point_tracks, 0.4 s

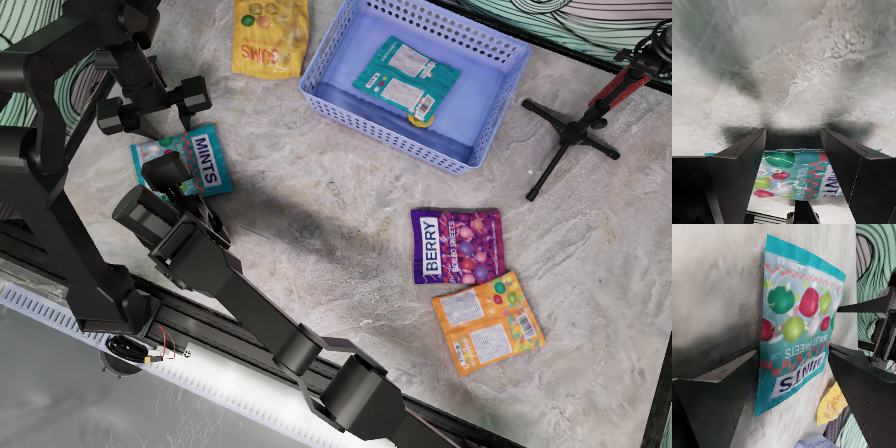R -255 -64 752, -26 -53 80, -29 -75 -59, 64. L -301 -169 793, 8 45 89, 96 -27 5, 52. Camera 761, 0 -18 -98
0: (189.6, 224.0, 0.656)
1: (201.9, 205.9, 0.777)
2: (178.0, 167.4, 0.727)
10: (141.1, 84.2, 0.686)
11: (191.7, 127.3, 0.795)
12: (153.2, 137.4, 0.791)

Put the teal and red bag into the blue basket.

0: (193.3, 225.7, 0.653)
1: (200.3, 202.5, 0.771)
2: (174.7, 165.6, 0.714)
10: (141.7, 84.7, 0.687)
11: (192.1, 128.1, 0.795)
12: (153.6, 138.1, 0.792)
